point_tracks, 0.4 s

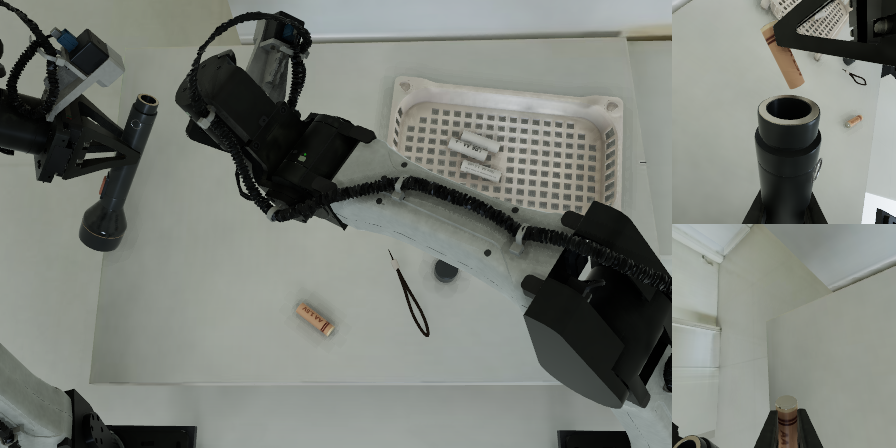R -125 -136 789, -41 -44 80, 80 25 55, 13. L -229 -82 791, 80 18 57, 35 64 -68, 21. Camera 853, -5 -31 -95
0: (256.8, 136.6, 0.693)
1: (207.8, 94.0, 0.780)
2: (234.4, 104.4, 0.798)
10: (9.4, 120.1, 0.722)
11: (128.8, 159.5, 0.777)
12: (123.2, 138.0, 0.805)

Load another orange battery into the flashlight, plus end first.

0: (213.7, 115.2, 0.658)
1: (168.8, 42.6, 0.725)
2: (183.0, 53.4, 0.740)
10: (9.4, 120.0, 0.722)
11: (127.4, 153.7, 0.784)
12: (124.7, 143.2, 0.798)
